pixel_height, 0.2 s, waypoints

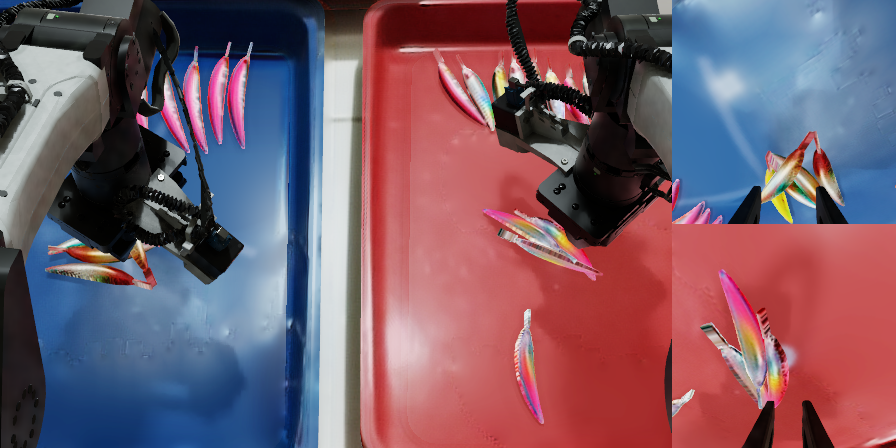R 219 821 425, 0 100 -1, 73 1 68, 19. L -170 808 414, -1 100 -1, -55 -2 -83, 38. Camera 859, 0 89 46, 100 0 0

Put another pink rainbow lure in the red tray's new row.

R587233028500503500499 L136234040501500500501
